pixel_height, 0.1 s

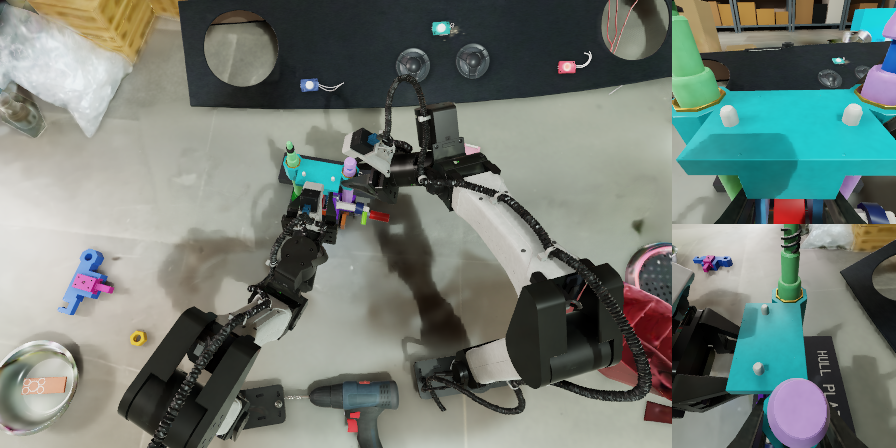R 26 643 306, -85 50 17, 19 0 98, 35. L -34 687 286, 18 16 97, 98 1 -18, 44. Camera 829, 0 95 31, 100 0 0

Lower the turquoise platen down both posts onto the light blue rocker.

R351177176500500500465 L319194142500500500456
